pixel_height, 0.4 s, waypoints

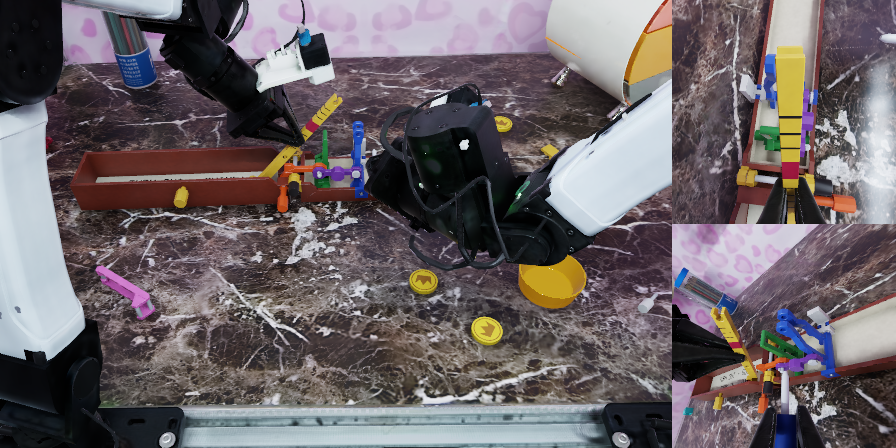R 43 429 507, -42 37 83, 72 70 5, 12. L -64 440 587, 60 79 8, 12 1 -99, 8. Camera 540, -2 72 70, 100 2 0

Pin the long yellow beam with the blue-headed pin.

R380168111500500499494 L273102156501500501492
